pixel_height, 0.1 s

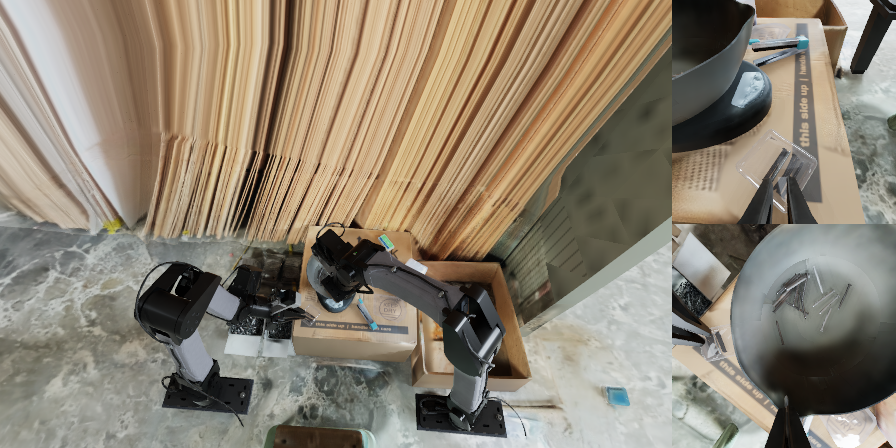R 18 875 410, -14 96 24, 76 -5 65, 2. L -90 980 374, 89 46 1, 1 1 -100, 12. Camera 1189, 1 82 57, 100 -1 0

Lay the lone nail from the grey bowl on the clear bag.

R325294326509516528498 L299317206500500500500
